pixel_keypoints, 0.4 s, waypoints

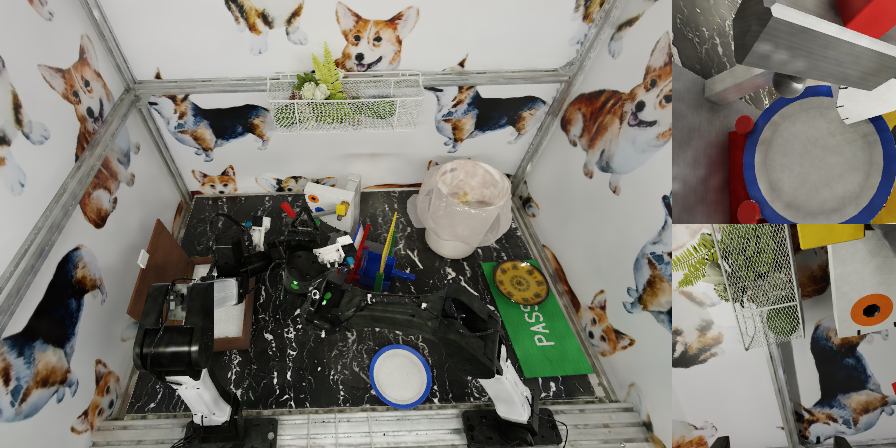R -70 -11 757, 2 -81 58, -16 57 80, 42. L -105 67 909, 82 -28 51, 41 -35 -84, 42. Camera 894, -1 -63 -77

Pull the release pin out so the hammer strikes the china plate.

R464582567467501568470528568 L414555516459525516455546514
